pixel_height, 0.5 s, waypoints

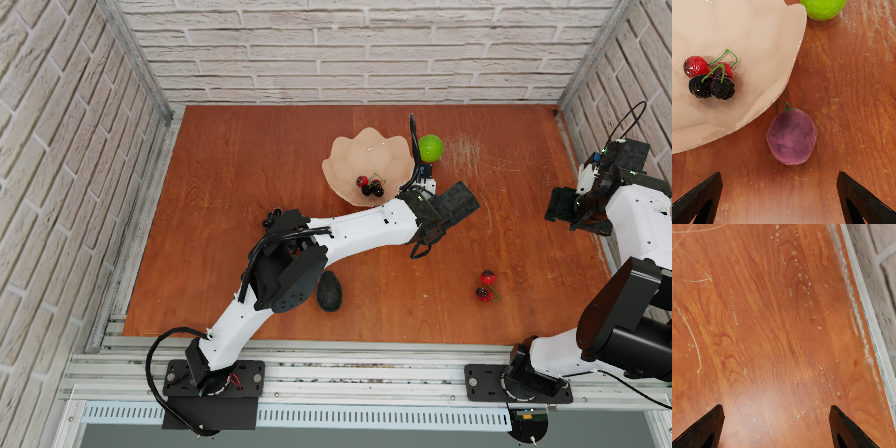R 472 728 436, 14 92 37, 93 0 -36, 70. L 155 767 475, 3 75 66, 100 4 -8, 78. Camera 862, -2 86 50, 100 2 0

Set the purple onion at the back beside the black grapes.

R568217134500500500499 L417225066516485498500
